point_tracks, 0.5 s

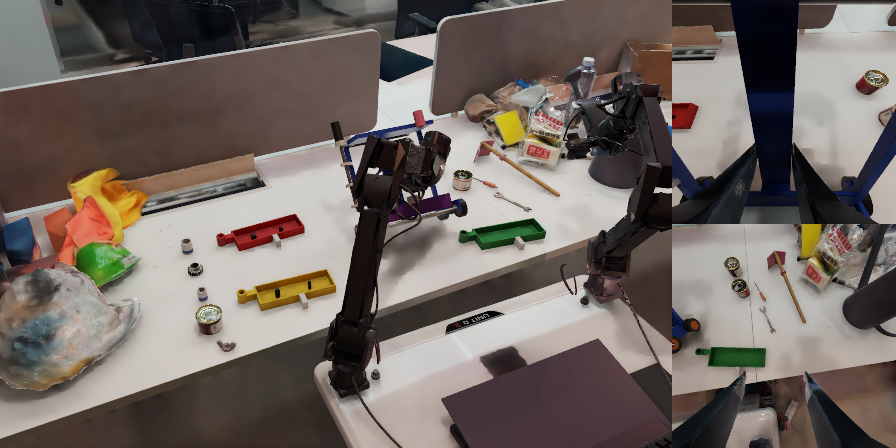R 563 -157 1386, -17 33 93, 96 -17 24, 61. L 143 -91 1483, -32 11 94, 91 -24 34, 36. Camera 930, 0 -80 -60
0: (613.3, 130.3, 1.274)
1: (566.7, 157.9, 1.376)
2: (597.2, 152.8, 1.395)
10: (416.4, 178.1, 1.370)
11: (404.5, 184.2, 1.492)
12: (384.4, 189.3, 1.474)

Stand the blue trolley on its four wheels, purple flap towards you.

0: (613.2, 130.3, 1.274)
1: (566.6, 157.9, 1.376)
2: (597.3, 152.8, 1.395)
10: (417.4, 172.4, 1.407)
11: (399.1, 159.6, 1.517)
12: (385.2, 163.4, 1.504)
